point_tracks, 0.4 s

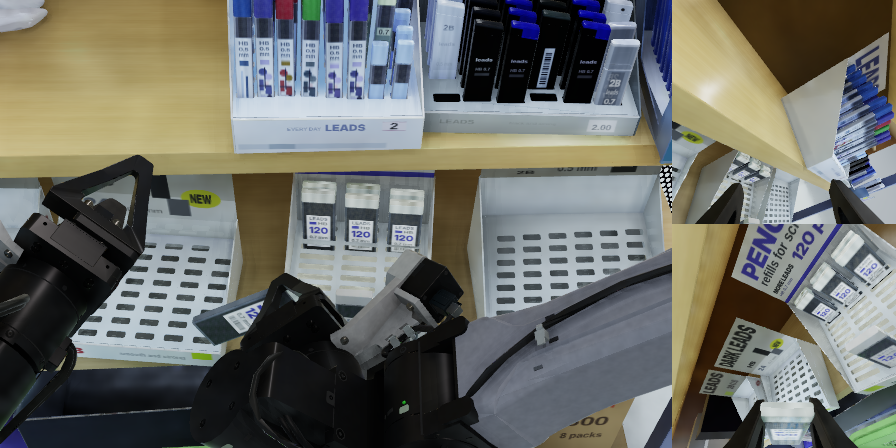R -30 60 695, -21 -51 84, 52 67 54, 32. L -152 -21 630, 38 -70 61, 48 -41 -77, 62. Camera 717, 1 -67 -74
0: (328.5, 405.7, 0.595)
1: (278.8, 279.9, 0.681)
2: (315.0, 321.3, 0.709)
10: (19.1, 325.1, 0.557)
11: (138.3, 167.5, 0.598)
12: (103.4, 218.9, 0.662)

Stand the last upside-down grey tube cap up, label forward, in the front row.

0: (292.4, 391.1, 0.596)
1: (265.8, 291.8, 0.700)
2: (324.5, 306.2, 0.707)
10: (7.9, 319.4, 0.550)
11: (131.8, 161.0, 0.590)
12: (96.5, 213.3, 0.655)
